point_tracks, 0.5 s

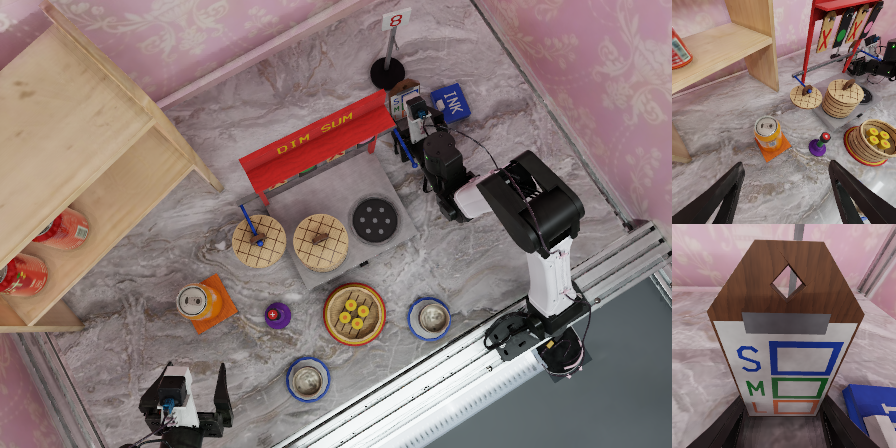R 145 -227 1177, -34 -79 51, 92 -39 0, 64. L -215 227 877, 2 -76 64, 100 3 0, 79. Camera 1144, 0 -18 -98
0: (431.4, 156.2, 1.115)
1: (387.8, 121.8, 1.177)
2: (425.3, 105.7, 1.177)
10: (180.2, 452.3, 0.799)
11: (228.0, 373.2, 0.876)
12: (163.5, 371.4, 0.877)

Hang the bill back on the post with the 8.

0: (420.9, 136.7, 1.108)
1: (381.9, 92.6, 1.147)
2: (415.1, 81.6, 1.151)
10: (180.2, 452.3, 0.799)
11: (228.2, 373.2, 0.876)
12: (163.3, 371.4, 0.877)
